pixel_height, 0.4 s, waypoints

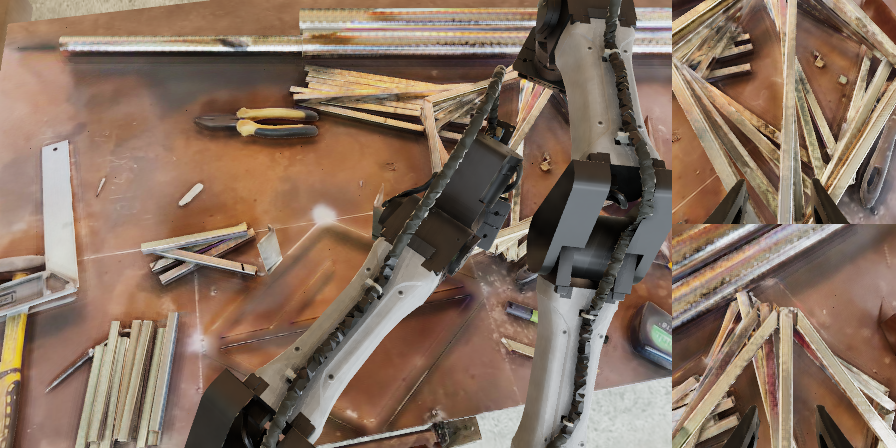R 330 582 562, 34 83 44, 83 -5 -55, 41. L 187 602 359, 40 69 60, 85 -4 -52, 45. Camera 702, 0 88 47, 100 0 0

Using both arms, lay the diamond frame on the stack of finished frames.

R560084150504498502525 L479213150506503500521
